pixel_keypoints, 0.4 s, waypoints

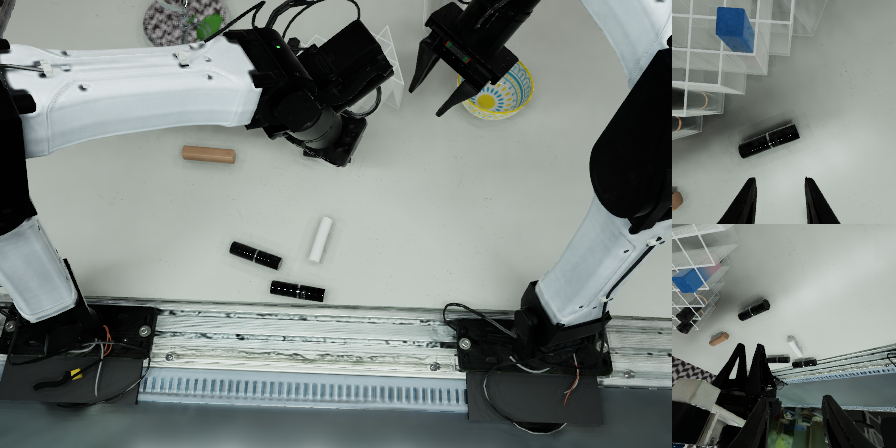R 115 -157 622, -43 52 74, 73 68 -6, 40. L -5 -118 703, 18 1 98, 87 47 -17, 35. Camera 699, 1 -38 -92

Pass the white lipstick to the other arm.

R658186499575281500613334500 L460546476500534483459516479
